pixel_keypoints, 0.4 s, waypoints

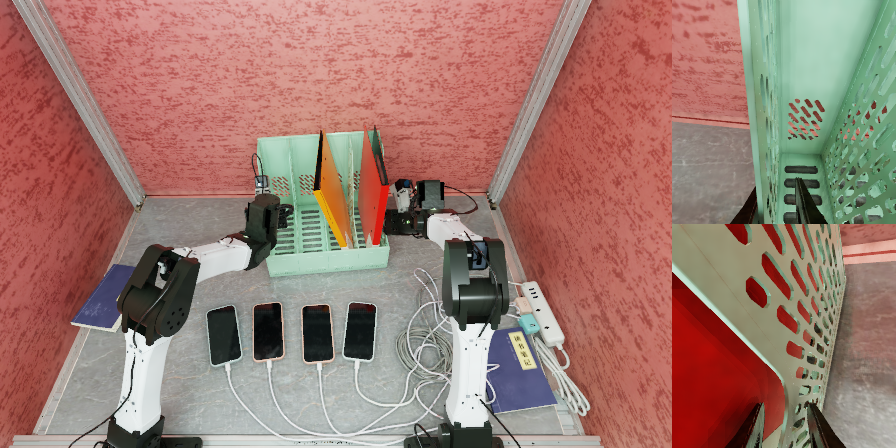R 132 -2 1078, -55 1 83, 83 2 55, 30. L -185 -57 1056, -10 -51 85, 99 -10 6, 21. Camera 908, -1 -65 -76

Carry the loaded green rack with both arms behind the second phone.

R577498504541496507553497502 L428501506437468505425469506
